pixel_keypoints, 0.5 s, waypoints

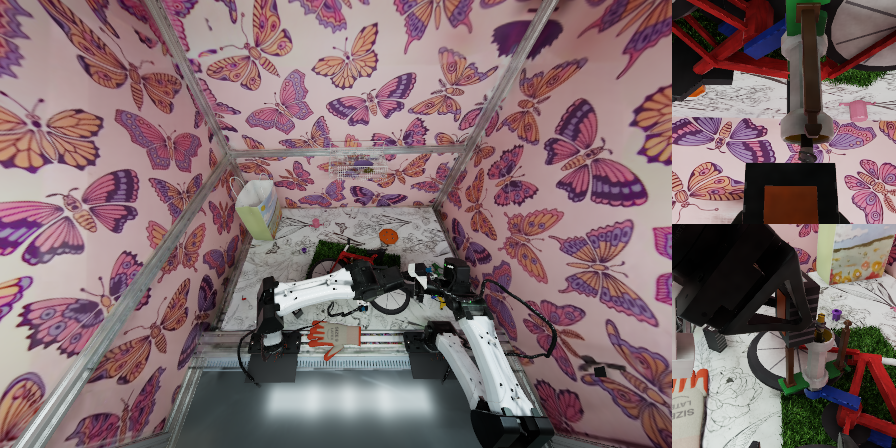R 211 197 660, -92 -6 40, 31 -74 60, 34. L 83 171 695, -2 -6 100, -100 5 -2, 36. Camera 883, -2 -64 -77

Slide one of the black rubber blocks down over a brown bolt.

R598594500559592505561575495 L525589512517570510522570509
